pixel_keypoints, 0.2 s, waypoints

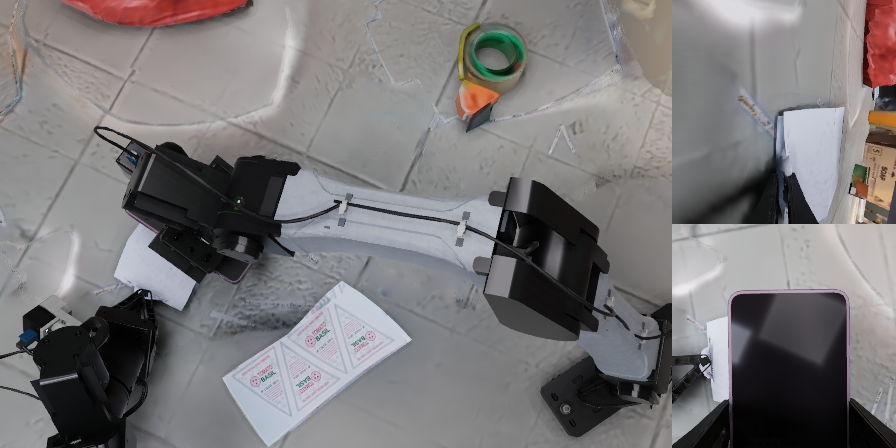R -160 -5 887, -37 1 93, 55 -80 23, 77. L -238 93 942, 10 -62 78, 23 -75 -62, 8. Camera 950, 0 -27 -96

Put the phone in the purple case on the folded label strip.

R356510525325547528351487517 L276725500309605503307622497
